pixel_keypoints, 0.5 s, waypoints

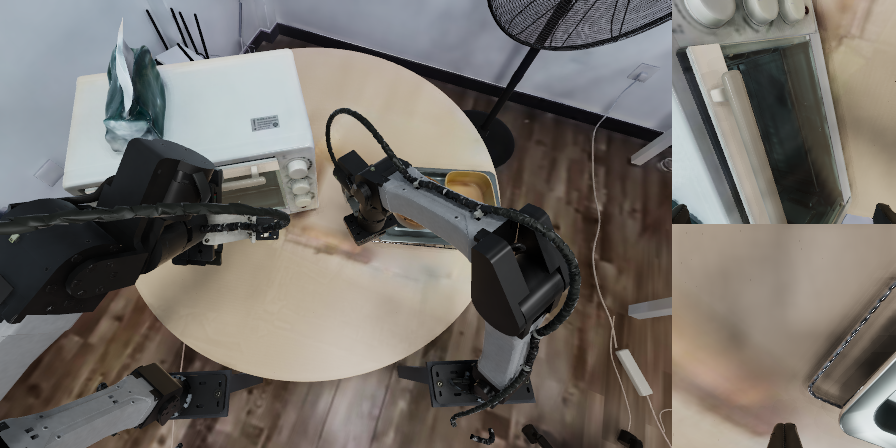R 72 29 731, -1 42 91, 90 -39 19, 2. L -185 -23 478, 4 -23 97, -9 97 23, 93. Camera 722, 1 -40 -91

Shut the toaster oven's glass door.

R536490529525526523536520525 L339506501381532502381421499
